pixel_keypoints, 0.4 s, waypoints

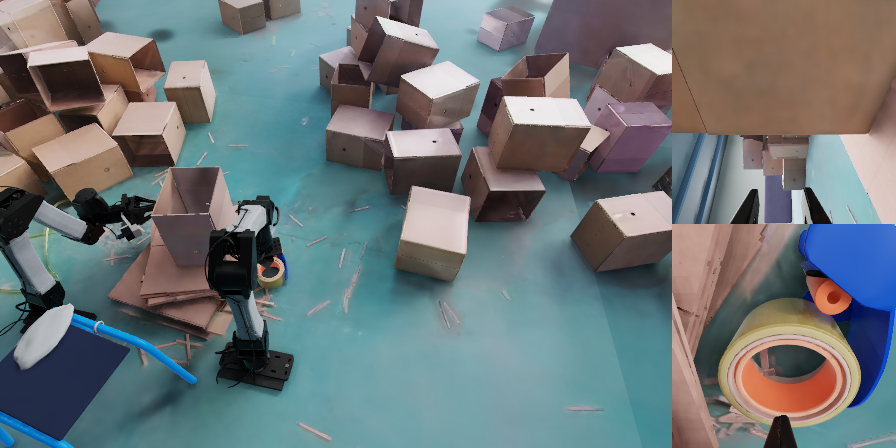R -214 131 1204, -1 68 73, 97 -18 18, 0. L -579 -54 1243, 97 -18 17, -1 65 76, 28. Camera 1079, 1 -65 -76

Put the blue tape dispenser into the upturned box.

R430542541432576540438574539 L283485500325483503319465497
